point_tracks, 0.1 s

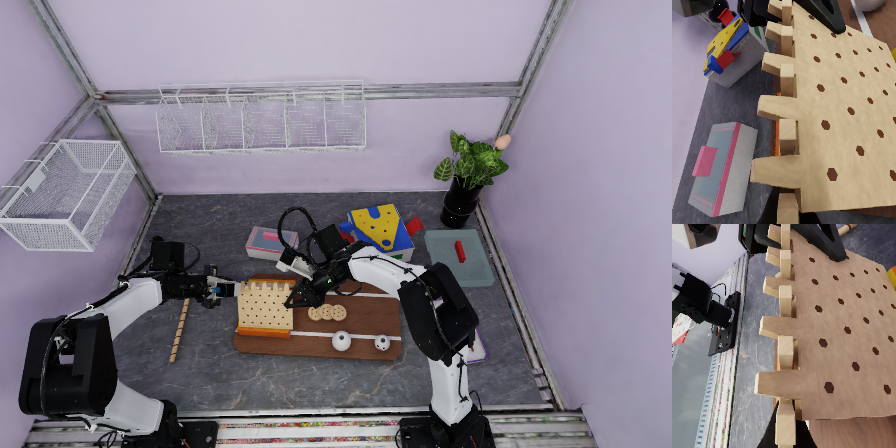R -115 195 841, -80 56 20, 5 -27 96, 6. L -240 157 875, 81 9 58, -4 99 -9, 6. Camera 881, -1 -64 -77
0: (328.1, 277.5, 0.817)
1: (288.0, 306.1, 0.829)
2: (289.9, 300.9, 0.853)
10: (192.5, 286.2, 0.805)
11: (241.6, 290.5, 0.874)
12: (242.3, 280.3, 0.876)

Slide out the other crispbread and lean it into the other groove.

0: (328.2, 277.6, 0.817)
1: (286.9, 309.4, 0.814)
2: (291.1, 298.1, 0.868)
10: (192.4, 286.4, 0.805)
11: (241.1, 296.5, 0.872)
12: (242.6, 274.6, 0.878)
